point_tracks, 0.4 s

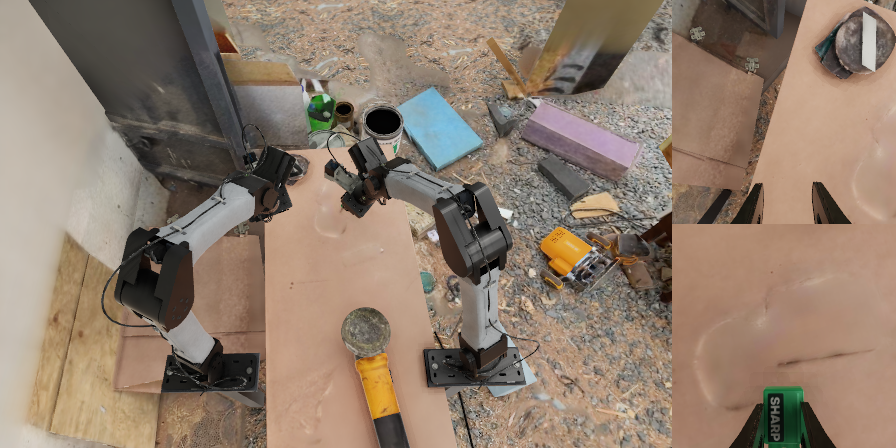R 35 -52 1071, -37 22 90, 58 -71 40, 24. L -164 -49 1004, -11 2 99, 92 -37 11, 33. Camera 967, -2 -49 -87
0: (369.8, 190.3, 0.962)
1: (344.5, 209.8, 1.062)
2: (354.2, 198.1, 1.080)
10: (265.6, 200.2, 0.885)
11: (278.6, 200.0, 1.007)
12: (257.9, 207.9, 1.001)

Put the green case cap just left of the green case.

0: (357.6, 165.3, 0.994)
1: (336.8, 181.9, 1.100)
2: (341.5, 176.9, 1.108)
10: (265.5, 200.2, 0.885)
11: (278.8, 199.9, 1.007)
12: (257.7, 208.0, 1.001)
